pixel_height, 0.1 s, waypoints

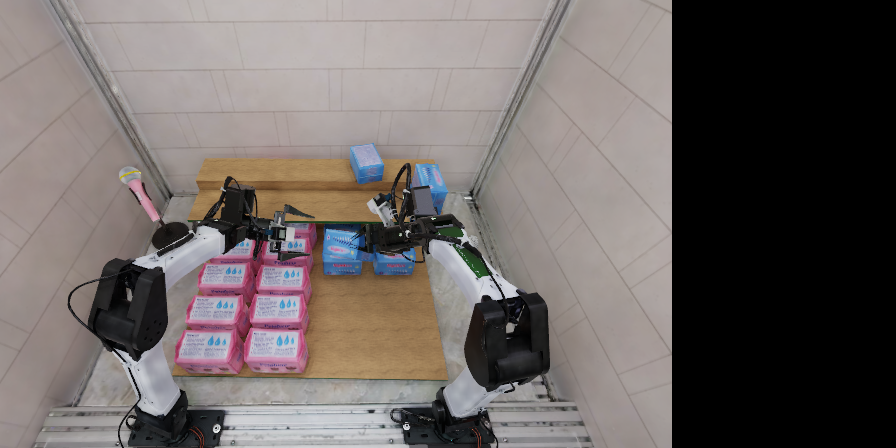R 57 652 471, -79 57 24, -62 -69 -38, 71. L -78 641 492, 97 23 1, 14 -63 77, 93. Camera 860, -1 77 64, 100 1 0

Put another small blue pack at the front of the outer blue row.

R360244223502498503459 L310238217495503499501
